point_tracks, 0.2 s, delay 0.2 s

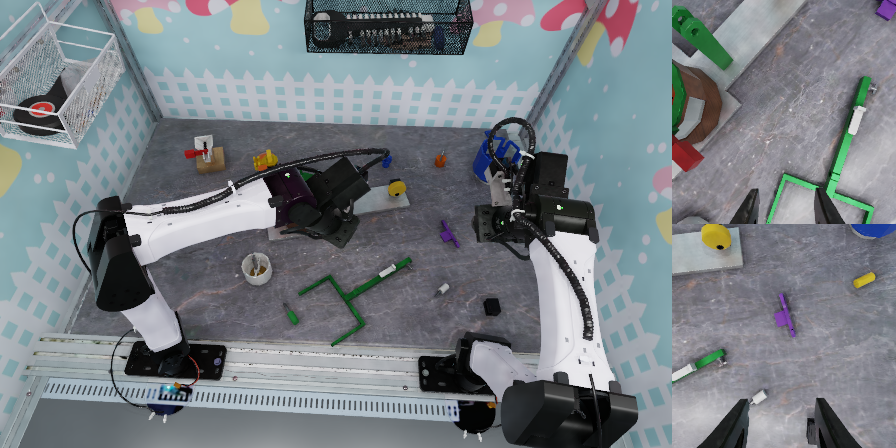R 294 -1 758, -5 2 100, 100 -6 5, 41. L 9 5 789, 28 15 95, 80 51 -32, 33. Camera 845, 1 -56 -83
0: (517.2, 222.0, 0.638)
1: (470.5, 224.2, 0.757)
2: (500.7, 222.4, 0.759)
10: (321.8, 216.9, 0.675)
11: (351.0, 233.3, 0.780)
12: (330.0, 220.1, 0.797)

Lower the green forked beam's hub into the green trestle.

0: (531.2, 217.0, 0.630)
1: (480.9, 223.3, 0.747)
2: (511.5, 220.9, 0.751)
10: (329.9, 240.9, 0.699)
11: (364.6, 253.9, 0.795)
12: (346.7, 238.3, 0.817)
